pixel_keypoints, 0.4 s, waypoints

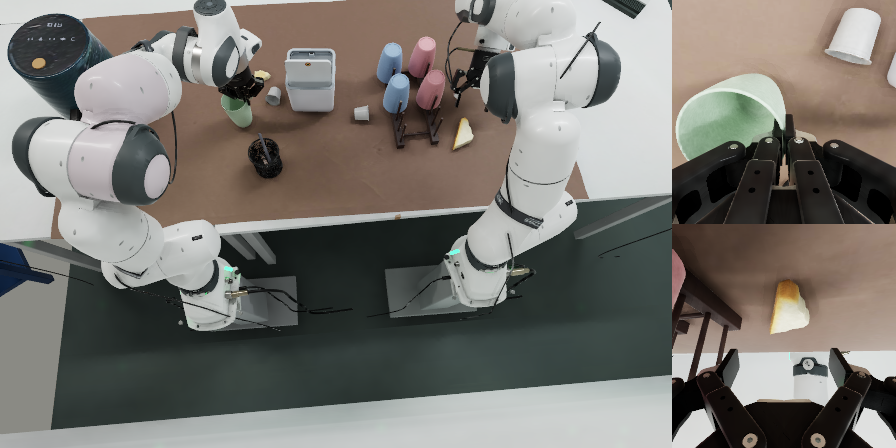R 402 -341 1161, -14 87 47, 99 16 -1, 87. L -263 -365 1154, 1 29 96, 99 -12 3, 5. Camera 1098, -1 -29 -96

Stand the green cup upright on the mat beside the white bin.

R645266504615326507653334502 L402278501415317501410318501
